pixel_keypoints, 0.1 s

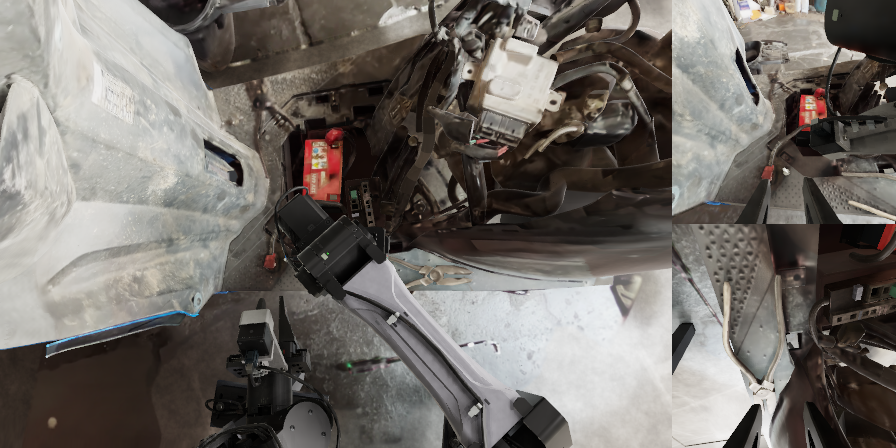R 65 58 656, 33 3 94, 2 -100 3, 31. L -92 118 575, -6 -85 53, 100 -9 -2, 25. Camera 785, -6 -16 -98

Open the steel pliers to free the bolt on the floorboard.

done
